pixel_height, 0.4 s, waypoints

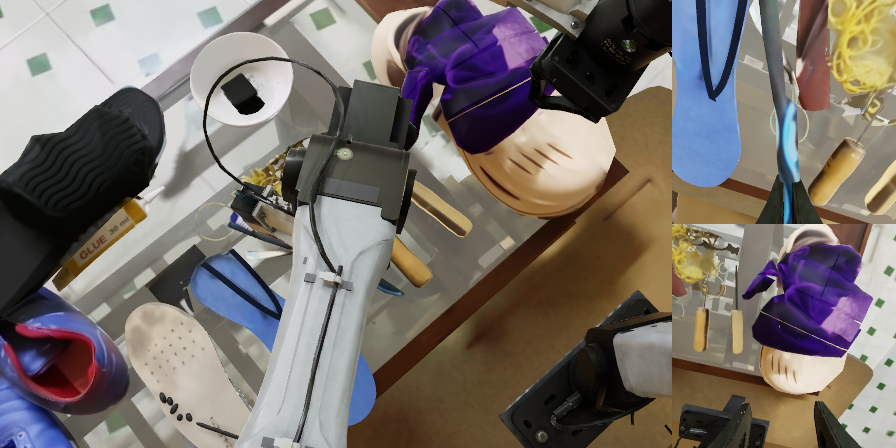R 191 539 281, -20 97 14, 59 1 81, 47. L 9 680 142, -1 100 -3, 43 3 90, 7. Camera 746, 0 96 27, 100 0 0

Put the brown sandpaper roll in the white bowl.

R542085204500497499496 L338268091504501499493
